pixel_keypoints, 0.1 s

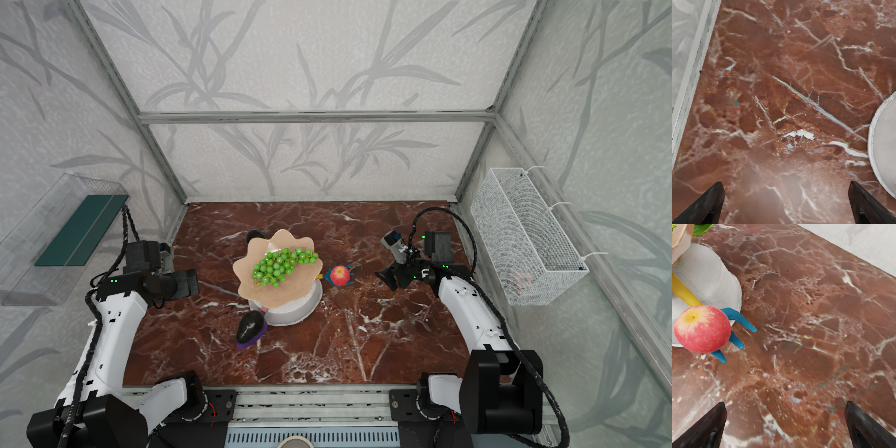R 149 119 844, -56 1 83, 69 -55 47, 84. L -428 174 796, -12 21 97, 96 -24 17, 86. Camera 886, 0 -64 -76

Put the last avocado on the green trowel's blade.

R584568500541576502560546497 L325593507366584507323600506
